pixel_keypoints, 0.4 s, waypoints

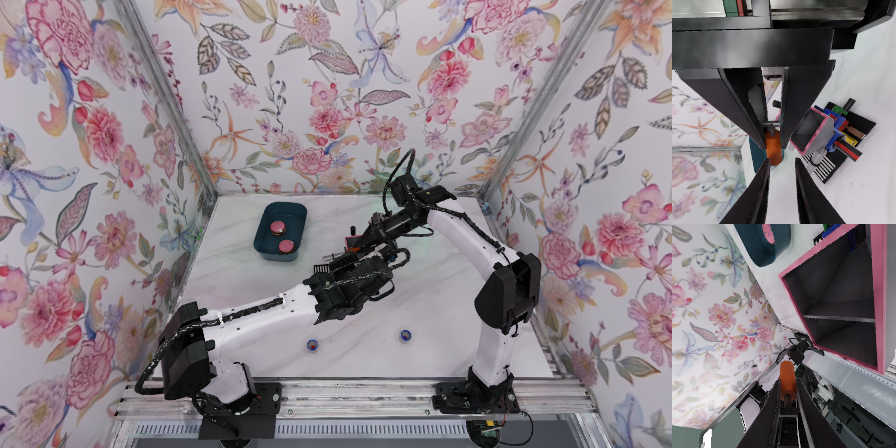R 61 60 762, -82 50 27, 56 78 28, 15. L 42 90 750, 8 -37 93, 54 80 27, 27. Camera 882, 1 -63 -77

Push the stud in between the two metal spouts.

R563501502520529504525537498 L511596464518567471506543467
